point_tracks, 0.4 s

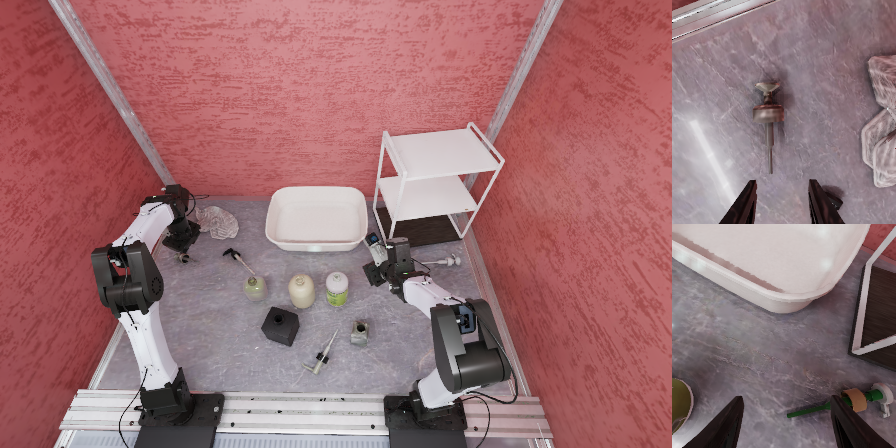R 121 125 942, -29 -7 95, 86 -46 23, 65. L -493 75 983, -22 51 83, 34 -76 56, 37. Camera 898, 0 -64 -77
0: (392.0, 272.0, 0.827)
1: (363.0, 269.9, 0.932)
2: (385.2, 257.0, 0.951)
10: (179.5, 228.6, 0.883)
11: (192.6, 240.0, 0.999)
12: (182.0, 253.7, 0.967)

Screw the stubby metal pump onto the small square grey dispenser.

0: (390.1, 270.8, 0.828)
1: (360.8, 269.9, 0.931)
2: (382.6, 256.3, 0.952)
10: (179.6, 231.8, 0.892)
11: (192.4, 244.7, 1.005)
12: (181.9, 257.8, 0.972)
